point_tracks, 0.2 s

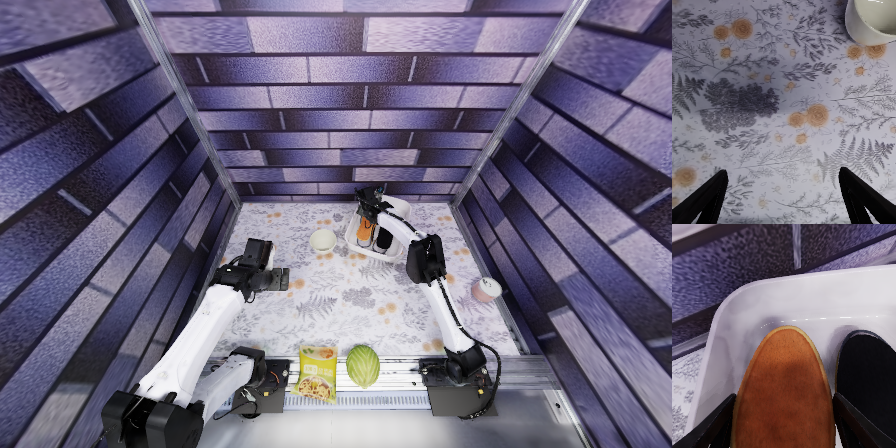R 172 -62 990, 20 -11 97, 92 37 -15, 78. L -215 184 695, 0 26 97, 100 1 0, 94. Camera 798, 0 -64 -77
0: (371.3, 212.3, 0.873)
1: (362.5, 207.3, 0.997)
2: (381.9, 214.8, 0.983)
10: (259.0, 279.1, 0.579)
11: (288.8, 279.2, 0.695)
12: (255.0, 278.9, 0.696)

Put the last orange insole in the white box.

0: (370.9, 213.8, 0.881)
1: (362.6, 209.3, 1.005)
2: (381.2, 216.2, 0.991)
10: (259.0, 279.0, 0.579)
11: (288.9, 279.1, 0.695)
12: (254.9, 278.8, 0.696)
